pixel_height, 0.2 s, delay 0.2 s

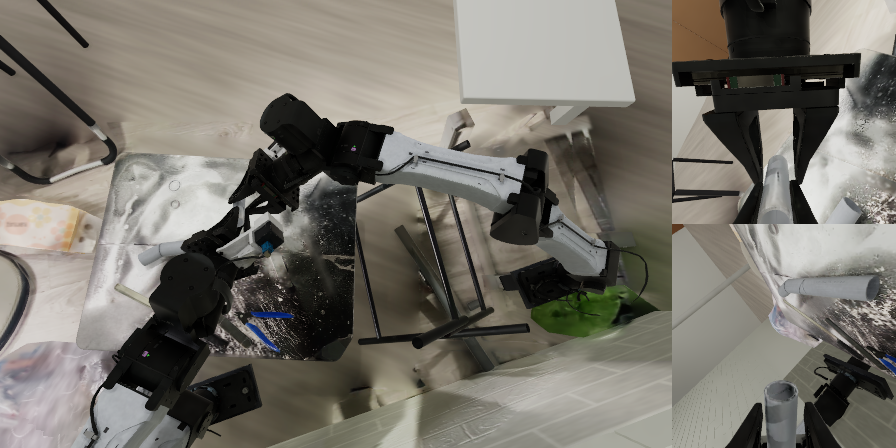R -165 561 169, -81 47 -35, 58 69 -43, 32. L -162 539 139, 12 45 88, 55 71 -44, 20. Camera 749, 0 97 23, 100 0 0

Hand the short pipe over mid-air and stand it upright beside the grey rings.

R242204188499500500519 L239217210500500499493
